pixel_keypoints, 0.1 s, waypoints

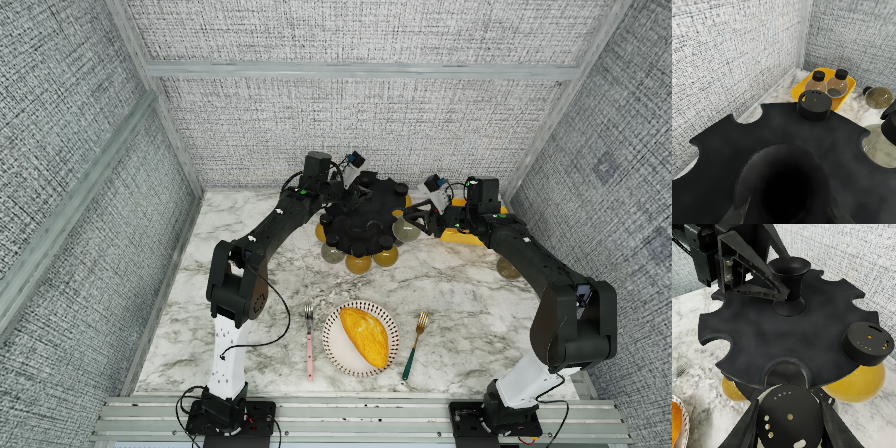R 204 -29 859, -76 -11 63, 55 -62 55, 41. L 79 -97 901, 80 -12 59, 52 65 -56, 38. Camera 888, 0 -63 -77

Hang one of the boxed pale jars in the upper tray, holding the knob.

R617489501568491504577474498 L494453503533458505523442501
